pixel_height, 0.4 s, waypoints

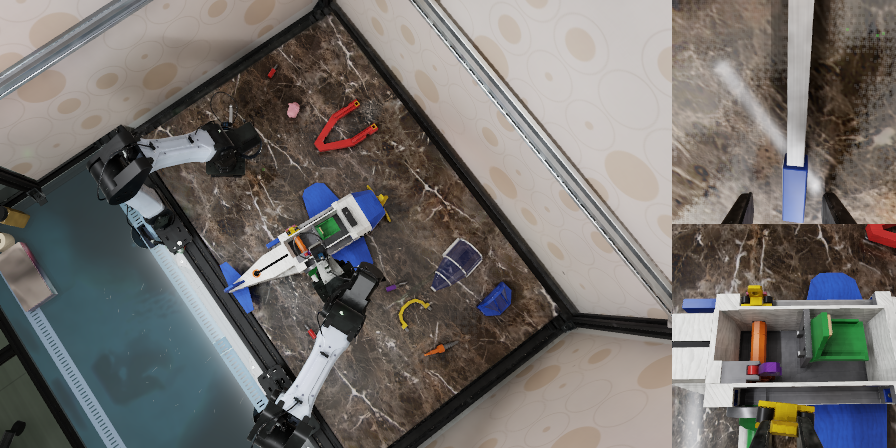R -28 1182 85, -36 72 60, 86 0 51, 15. L -306 1325 356, -13 99 -3, 99 13 1, 38. Camera 1346, 0 99 15, 100 0 0

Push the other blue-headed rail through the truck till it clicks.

R324262168501499501485 L229171016501500499499
